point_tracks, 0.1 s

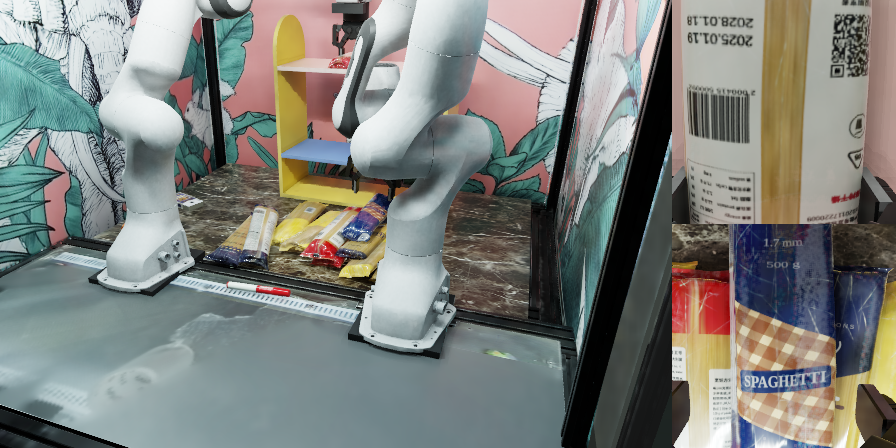R 95 -78 1325, -2 84 54, 92 23 -32, 85. L 59 -490 1529, 1 89 45, -94 -15 32, 75. Camera 598, 0 -91 -41
0: (376.1, 151.0, 1.259)
1: (354.1, 189.5, 1.341)
2: (392.6, 198.2, 1.308)
10: (356.1, 15.2, 1.475)
11: (340.7, 57.9, 1.544)
12: (371.1, 59.4, 1.514)

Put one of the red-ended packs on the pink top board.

0: (376.1, 151.0, 1.259)
1: (354.1, 189.5, 1.341)
2: (392.5, 198.2, 1.308)
10: (356.8, 15.3, 1.475)
11: (339.8, 57.9, 1.546)
12: (373.4, 59.6, 1.512)
